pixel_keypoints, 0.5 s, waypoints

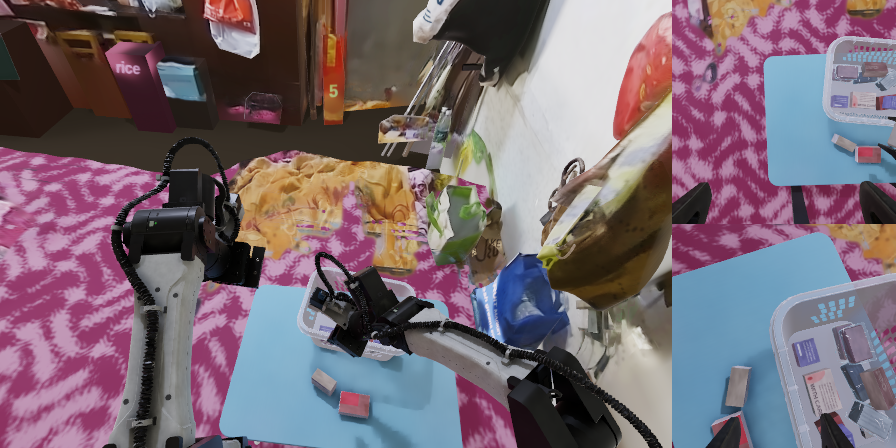R 2 232 785, -50 33 80, 44 -70 56, 50. L -187 80 641, 3 29 96, 99 11 -7, 94. Camera 934, 3 -68 -73

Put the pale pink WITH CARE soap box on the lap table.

R531595596518665555524620577 L371546500428572499364561500
